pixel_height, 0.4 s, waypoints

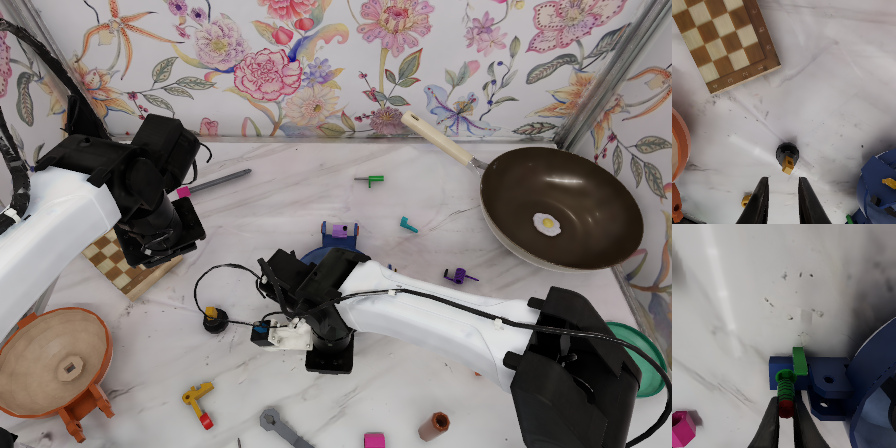R 0 646 201, -1 100 -2, 6 2 100, 12. L -240 523 320, -14 96 22, 86 1 51, 22. Camera 696, 1 81 58, 100 -1 0

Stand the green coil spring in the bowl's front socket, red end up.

R329354044501500501488 L174251173500500500499
